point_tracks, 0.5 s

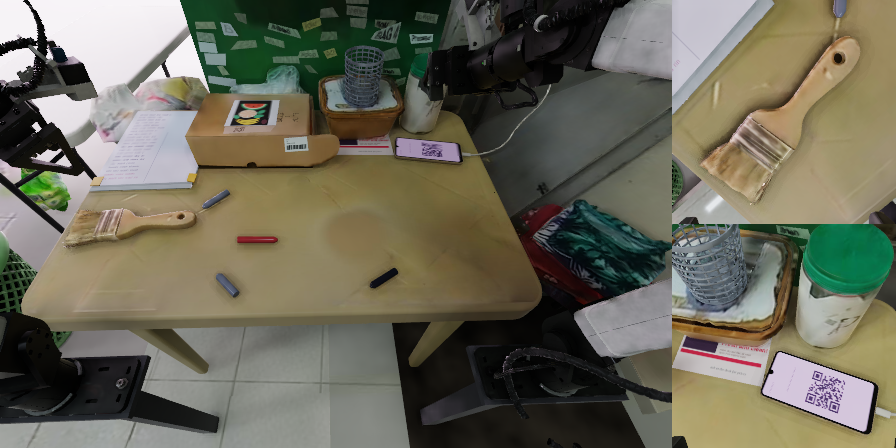R 200 -247 525, -18 -24 96, 98 -17 14, 94. L -404 -102 447, 15 42 89, 75 54 -38, 76. Camera 492, 2 -60 -80
0: (499.9, 62.3, 0.410)
1: (420.9, 84.5, 0.517)
2: (481.8, 77.8, 0.533)
10: (-41.3, 87.9, 0.340)
11: (75.5, 170.2, 0.429)
12: (49.1, 140.7, 0.466)

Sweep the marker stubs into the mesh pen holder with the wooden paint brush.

0: (448.1, 70.6, 0.465)
1: (383.9, 73.2, 0.559)
2: (440.4, 66.6, 0.578)
10: (14.0, 112.0, 0.384)
11: (97.0, 191.3, 0.462)
12: (91.6, 158.0, 0.508)
